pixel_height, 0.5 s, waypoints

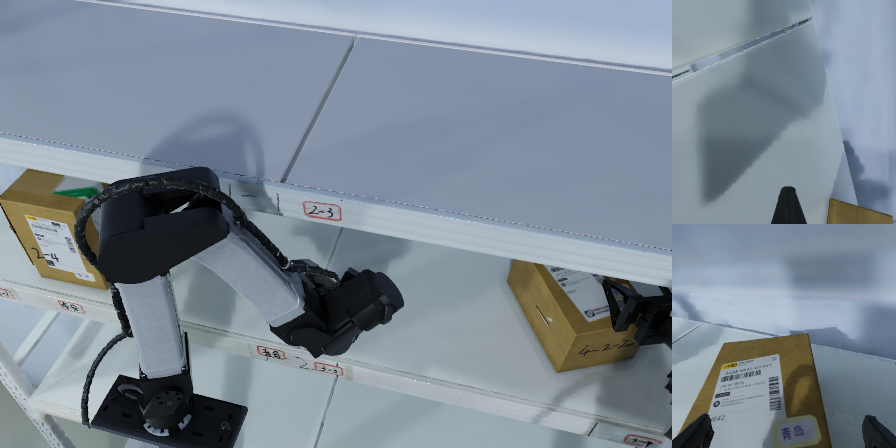R 441 679 554, -23 18 96, 97 15 20, 93. L 43 763 614, 26 50 83, 44 -82 36, 0. Camera 828, 0 71 71, 100 0 0

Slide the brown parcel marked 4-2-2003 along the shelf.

R637285149500500500501 L496327073507520483500
